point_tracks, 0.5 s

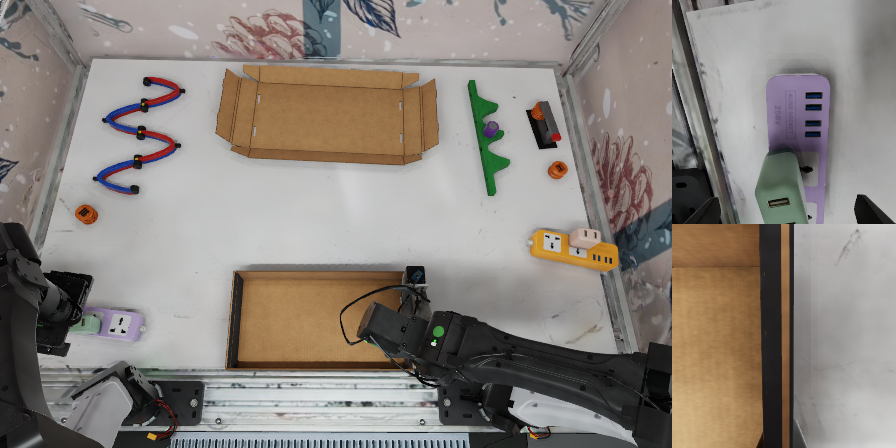R 127 186 813, -2 5 100, 100 1 2, 8. L -437 157 744, -22 38 90, 13 -90 41, 77. Camera 847, 2 -38 -92
0: (420.5, 342.4, 0.693)
1: (399.0, 327.9, 0.813)
2: (414.6, 328.0, 0.813)
10: (43.4, 304.0, 0.636)
11: (80.7, 291.2, 0.764)
12: (58.7, 349.9, 0.725)

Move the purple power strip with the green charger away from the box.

0: (420.5, 342.4, 0.693)
1: (400.8, 327.9, 0.813)
2: (412.8, 328.0, 0.813)
10: (56.7, 307.0, 0.673)
11: (89.7, 291.2, 0.801)
12: (69.8, 347.9, 0.764)
